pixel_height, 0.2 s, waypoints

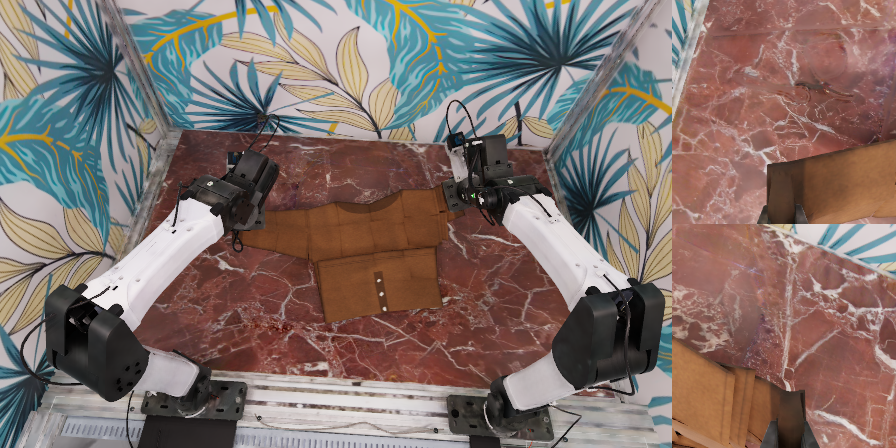R 281 682 537, 2 75 66, 95 -23 23, 11. L -196 683 462, -28 81 52, 96 22 17, 11. Camera 884, 2 84 54, 100 -2 0

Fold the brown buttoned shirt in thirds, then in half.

R486181274518512506489 L215197277521506501489
